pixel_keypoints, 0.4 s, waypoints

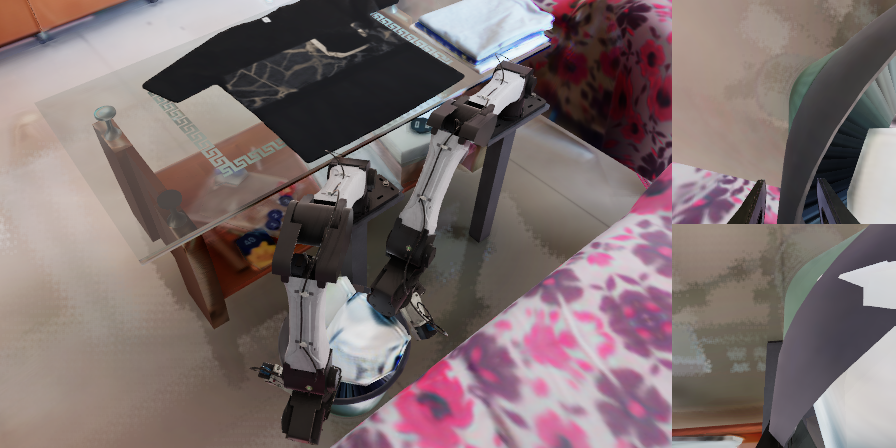R 117 185 1286, -12 58 81, -81 41 -42, 3. L -32 340 1173, 3 41 91, 33 -86 38, 38. Camera 1339, -3 -65 -76

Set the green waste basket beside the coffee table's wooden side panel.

R565586500557624499550630501 L480740502488735501479772503
